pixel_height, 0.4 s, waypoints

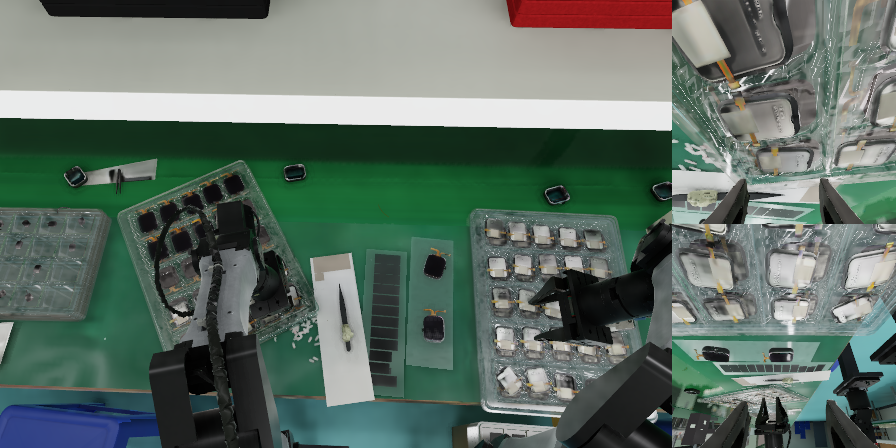R 306 709 178, -50 87 1, -3 -1 -100, 53. L -109 794 247, 24 97 9, -30 -1 95, 49. Camera 836, -1 90 44, 100 2 0

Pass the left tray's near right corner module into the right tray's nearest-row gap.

R539319127500500500501 L283296033498500500499
